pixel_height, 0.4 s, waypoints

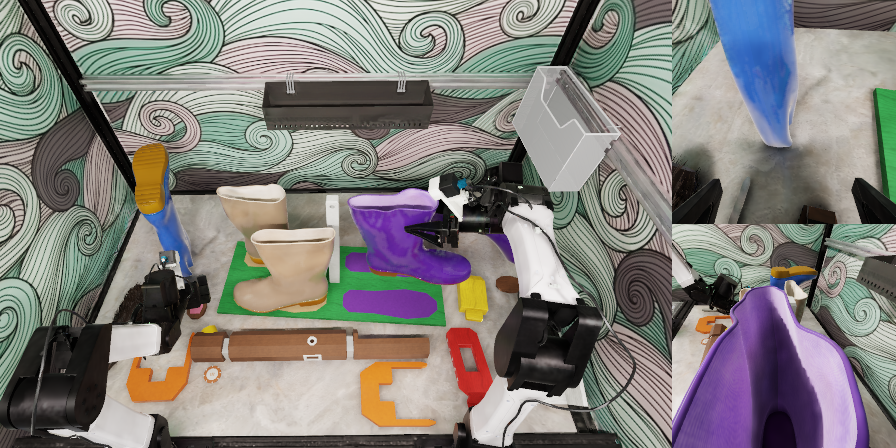R 144 575 497, -95 23 23, 21 -13 97, 56. L -397 824 505, -20 52 83, 98 5 21, 94. Camera 888, -1 77 64, 100 1 0

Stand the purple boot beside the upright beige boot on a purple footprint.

R406205268487493513460 L182282064
